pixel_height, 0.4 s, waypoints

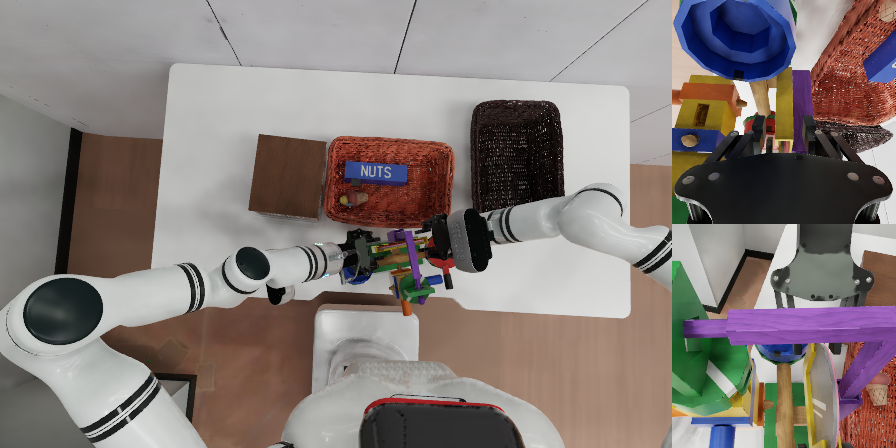R 177 778 28, -49 87 -9, -19 -1 98, 31. L 72 762 9, 63 77 11, -18 1 98, 31. Camera 955, -1 100 8, 100 1 0

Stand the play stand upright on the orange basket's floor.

R421241166500501500499 L378249183500500500499
